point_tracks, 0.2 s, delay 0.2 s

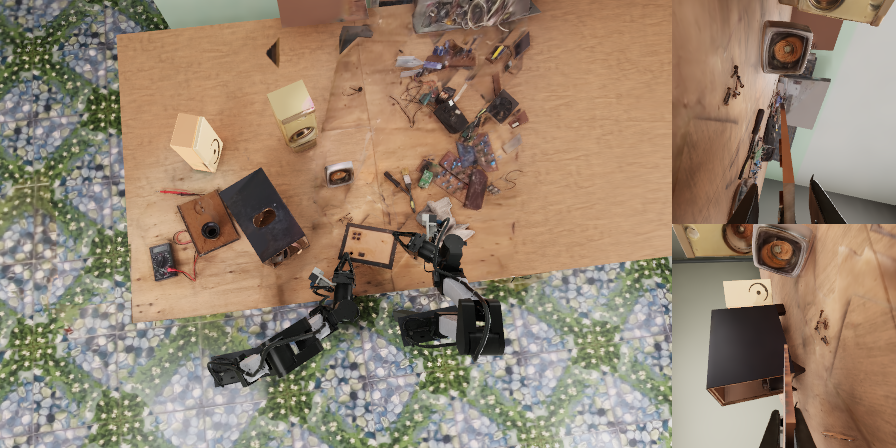R 193 35 1216, -83 -45 34, 20 32 92, 6. L 35 109 1225, 11 -95 29, -17 -31 -94, 29. Camera 1307, 0 -19 -98
0: (431.0, 252.9, 1.175)
1: (396.4, 233.9, 1.204)
2: (396.8, 236.3, 1.228)
10: (343.3, 295.5, 1.190)
11: (346.0, 256.2, 1.202)
12: (348.1, 259.6, 1.248)

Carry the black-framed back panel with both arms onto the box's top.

0: (431.0, 252.9, 1.175)
1: (396.4, 234.2, 1.206)
2: (396.8, 236.0, 1.225)
10: (339.3, 295.3, 1.190)
11: (341.5, 256.1, 1.205)
12: (343.8, 259.4, 1.248)
